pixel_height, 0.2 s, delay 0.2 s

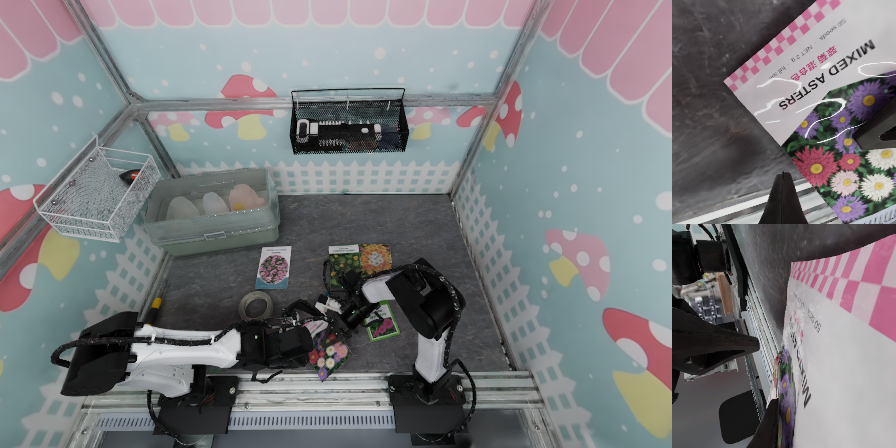R -25 849 233, -71 43 -56, 36 90 24, 9. L -98 843 201, 31 93 21, 95 -31 -2, 0. Camera 889, 0 78 62, 100 0 0

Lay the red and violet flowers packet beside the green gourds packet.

R327336068504500500491 L300348118500500495500
